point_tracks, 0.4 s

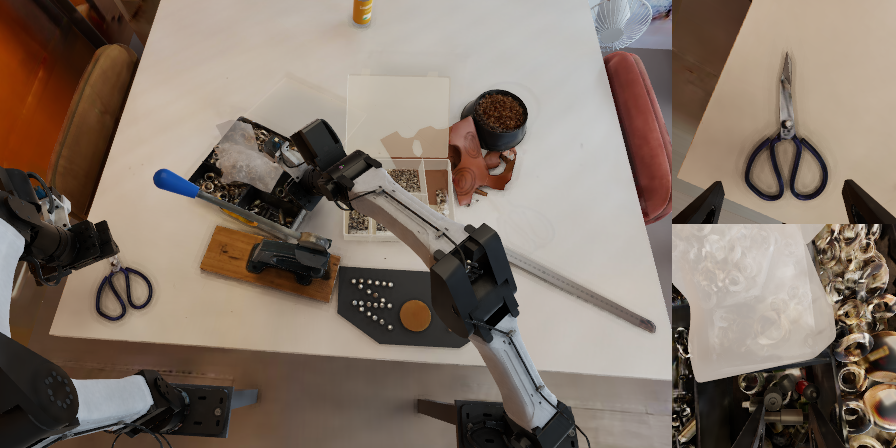R -83 -82 826, -47 0 88, 57 -76 30, 31. L -448 64 711, -8 27 96, 89 -40 19, 85. Camera 779, 1 -38 -93
0: (321.4, 179.8, 0.720)
1: (289.4, 194.5, 0.819)
2: (304.0, 176.7, 0.834)
10: (50.2, 244.4, 0.596)
11: (119.7, 246.9, 0.721)
12: (61.4, 271.0, 0.701)

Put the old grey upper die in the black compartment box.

0: (314.6, 179.2, 0.719)
1: (278.9, 196.2, 0.811)
2: (296.7, 173.3, 0.832)
10: (50.2, 244.3, 0.596)
11: (119.8, 246.7, 0.722)
12: (61.4, 270.9, 0.702)
